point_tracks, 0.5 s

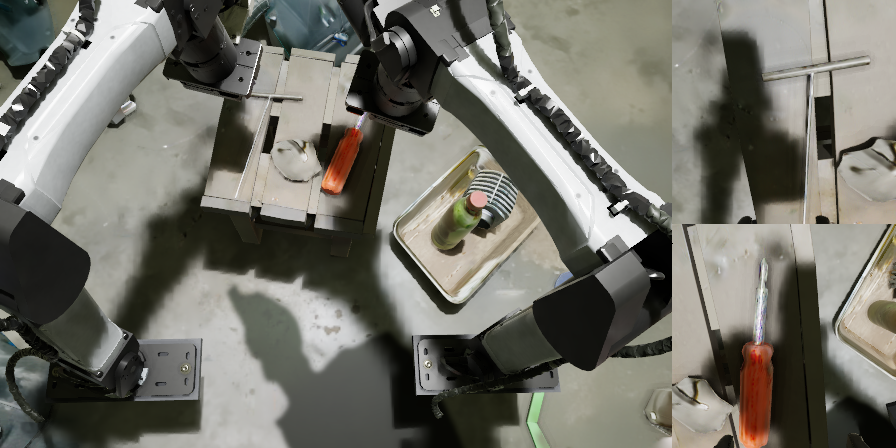R 63 -143 650, -4 3 100, 95 32 3, 52. L -136 -177 664, 3 9 100, 97 24 -5, 29. Camera 1036, 4 -28 -96
0: (402.5, 81.7, 0.530)
1: (359.0, 101.3, 0.649)
2: (413.1, 119.9, 0.651)
10: (203.5, 46.3, 0.544)
11: (248.7, 90.7, 0.662)
12: (212.4, 82.1, 0.665)

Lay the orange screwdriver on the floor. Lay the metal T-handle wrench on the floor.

0: (372.3, 78.8, 0.542)
1: (336.4, 98.8, 0.661)
2: (387.6, 121.4, 0.662)
10: (225.7, 42.9, 0.557)
11: (266.1, 89.8, 0.674)
12: (231.0, 81.4, 0.678)
